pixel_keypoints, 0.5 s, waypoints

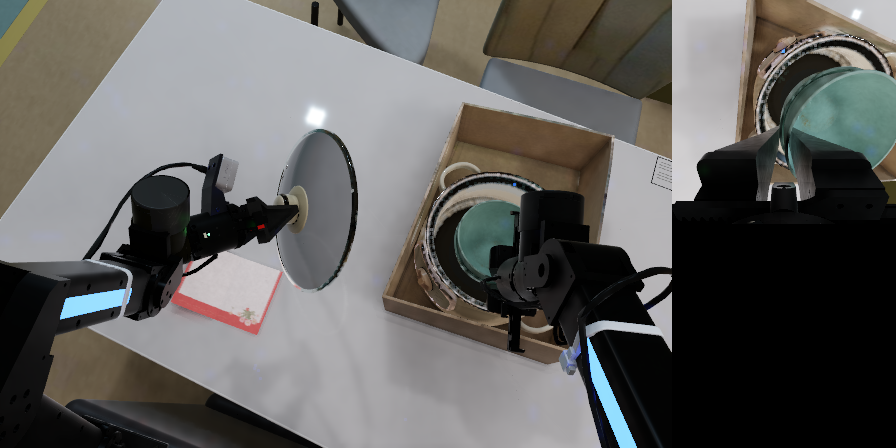R 223 81 704, 2 14 99, 10 -98 14, 9. L -74 -16 726, 80 -26 54, -54 8 84, 43. Camera 919, 0 -34 -94

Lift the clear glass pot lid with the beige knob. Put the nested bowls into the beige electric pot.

R702554511670573510672552508 L370512487448475456455473505
